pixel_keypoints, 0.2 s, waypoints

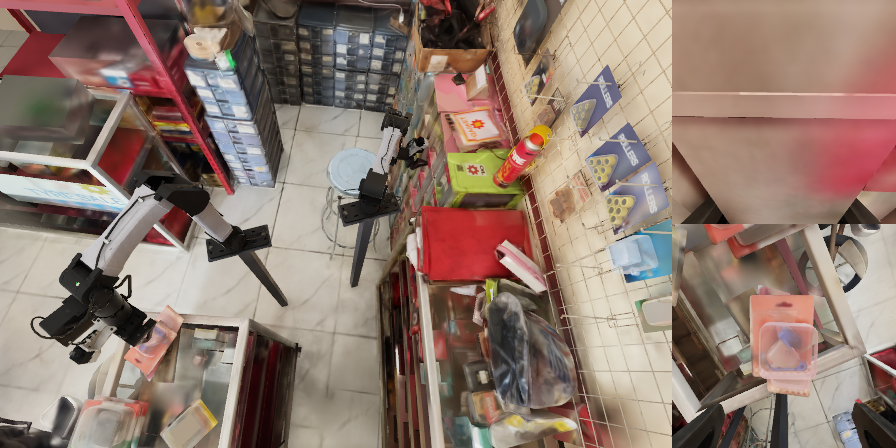R -511 262 821, -13 61 78, -89 -43 19, 92. L 408 -304 1490, 97 8 21, 1 91 -41, 66. Camera 1313, 0 -41 -91

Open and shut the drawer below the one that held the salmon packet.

R278627500316673499280639501 L564395498589414495587388499
